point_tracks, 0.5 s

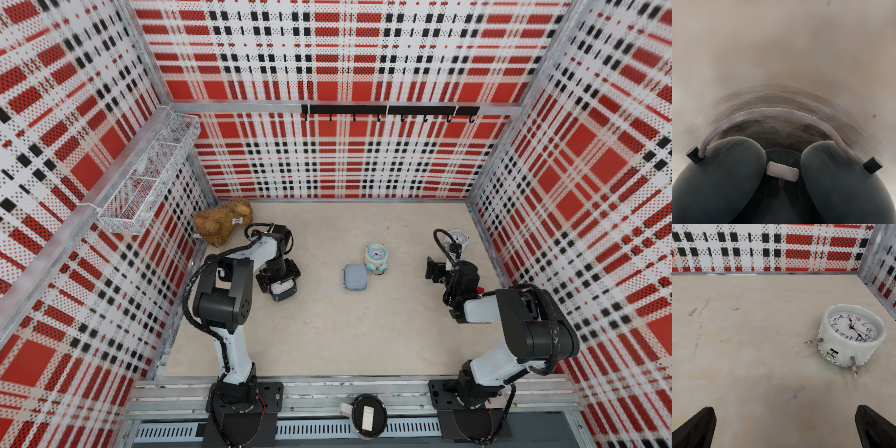R 373 125 959, 6 -48 88, 100 3 -5, 92. L -191 210 953, -2 65 76, 87 -37 33, 88. Camera 888, 2 -64 -77
0: (453.6, 282.7, 0.853)
1: (426.4, 259.3, 0.962)
2: (459.1, 260.5, 0.956)
10: (275.7, 266.1, 0.862)
11: (295.1, 277.6, 0.971)
12: (266.1, 291.4, 0.935)

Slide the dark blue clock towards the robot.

10: (275.9, 266.3, 0.864)
11: (295.8, 277.5, 0.974)
12: (265.7, 291.8, 0.937)
